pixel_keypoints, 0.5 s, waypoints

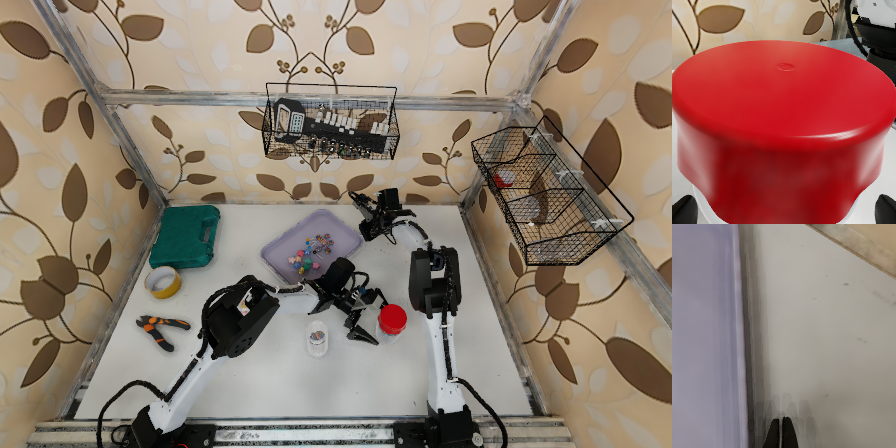R 92 15 1062, -45 11 89, 77 -46 44, 0. L 126 274 814, 83 53 -18, -53 61 -59, 97. Camera 850, 2 -64 -77

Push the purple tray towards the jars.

R546499506524505507528502506 L461568444497624490505564508
